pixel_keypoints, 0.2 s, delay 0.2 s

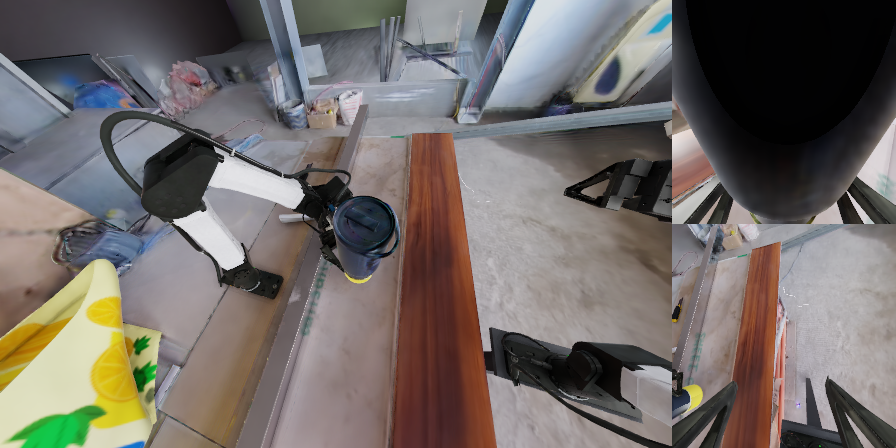R 434 -43 303, 8 -11 99, 97 23 -5, 91. L 50 81 460, 56 71 -42, -83 51 -23, 83. Camera 551, -13 -56 -82

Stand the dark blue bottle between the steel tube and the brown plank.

R894456500730449501803473500 L495508551508571565533545552
